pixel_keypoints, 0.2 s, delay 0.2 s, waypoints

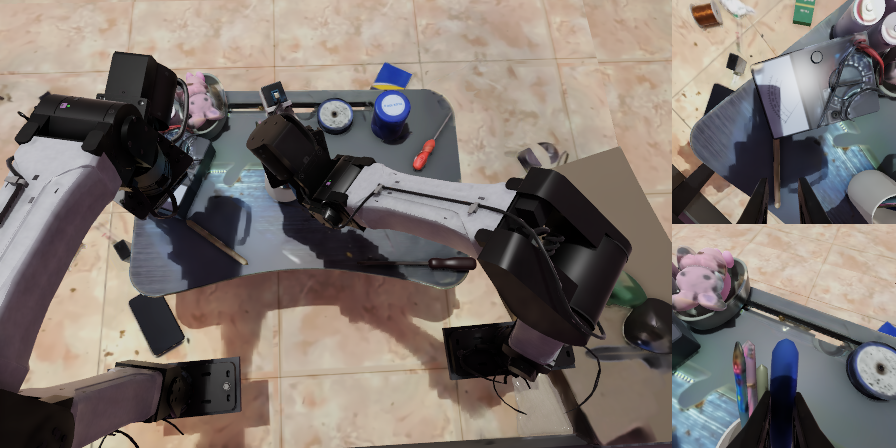R -89 -143 679, -33 -51 79, 92 -37 14, 16. L -261 -55 593, -26 10 96, 57 -79 24, 23. Camera 966, 3 -26 -97

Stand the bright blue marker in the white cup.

R467416501434383499462367503 L308416500335427501314463499
